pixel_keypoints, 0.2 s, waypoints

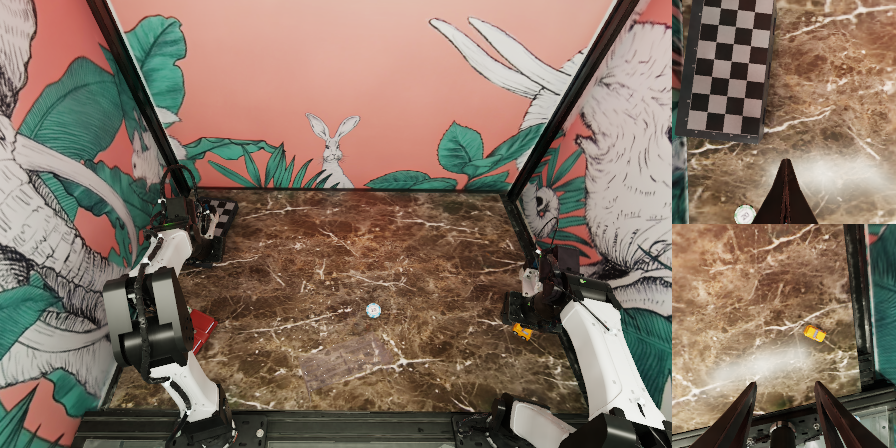R 414 215 786, 6 41 91, 97 19 -15, 60. L -329 79 936, 5 21 98, 100 2 -5, 0. Camera 878, 2 -63 -77

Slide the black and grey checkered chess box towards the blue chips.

R705625500664635499696645501 L351511501369512505362513501
